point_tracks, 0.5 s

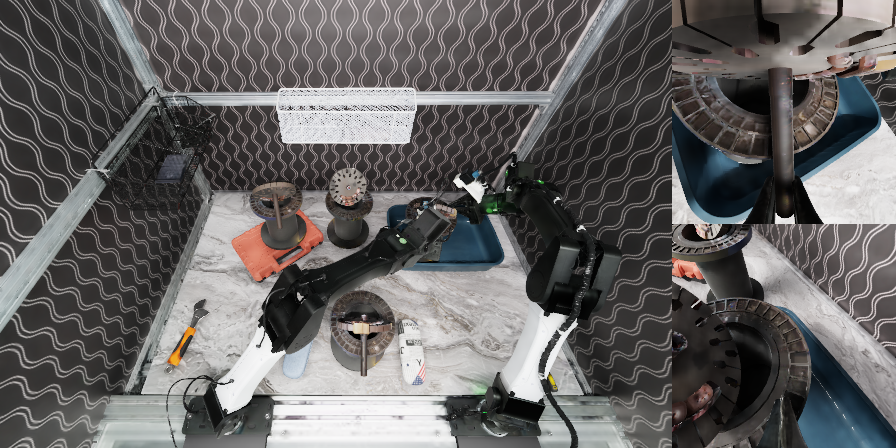R 351 -52 838, -69 2 73, 55 -63 54, 1. L 255 48 774, 50 -5 86, 86 16 -49, 14. Camera 800, 0 -63 -78
0: (495.4, 204.0, 0.751)
1: (450.5, 209.1, 0.833)
2: (452.8, 204.9, 0.844)
10: (416.4, 246.0, 0.670)
11: (433.4, 242.3, 0.766)
12: (421.0, 240.0, 0.782)

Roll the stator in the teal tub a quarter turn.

0: (491.5, 209.6, 0.769)
1: (448.5, 216.5, 0.852)
2: (450.8, 212.6, 0.864)
10: (425.5, 249.5, 0.662)
11: (428.3, 242.2, 0.774)
12: (421.1, 240.4, 0.779)
